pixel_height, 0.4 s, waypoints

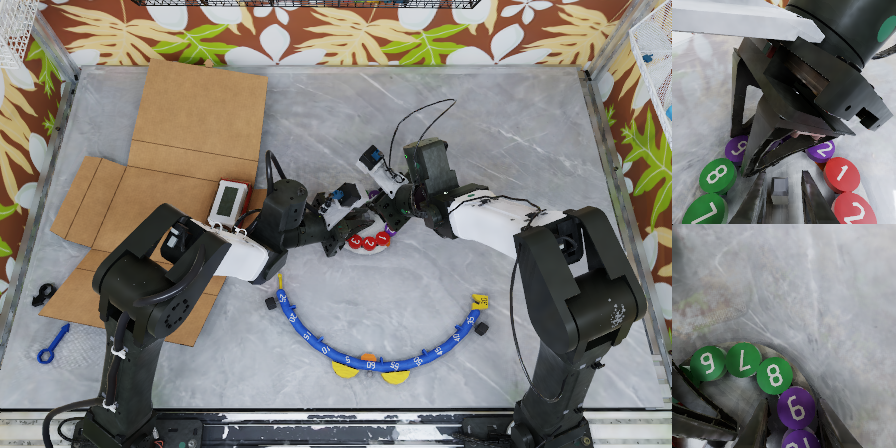R 82 830 428, -48 77 43, 67 1 74, 35. L 56 820 384, 87 34 34, 37 0 -93, 21. Camera 854, 0 91 41, 100 0 0

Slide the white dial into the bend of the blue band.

R380184079502499499499 L345219073491490507499
